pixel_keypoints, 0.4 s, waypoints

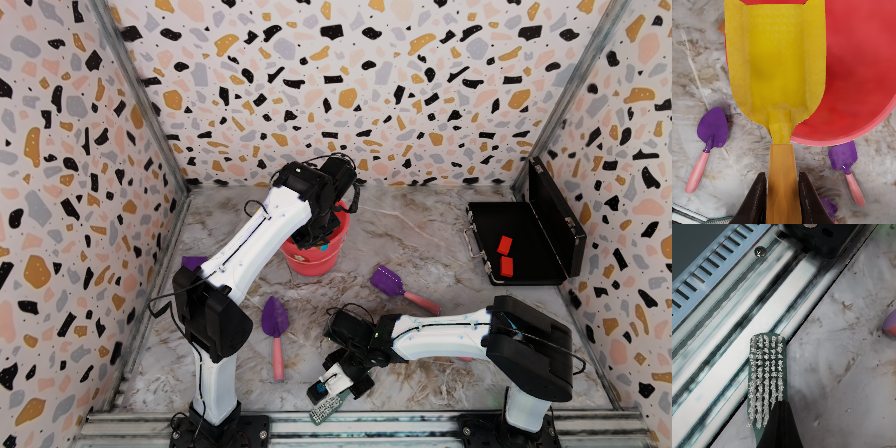R -9 375 774, -47 77 44, -61 -64 46, 0. L -57 30 788, -11 35 93, 82 -50 28, 19. Camera 871, 0 -65 -76

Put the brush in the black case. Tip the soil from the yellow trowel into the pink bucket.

R527699474516774457491725503 L438500442447514453439520462
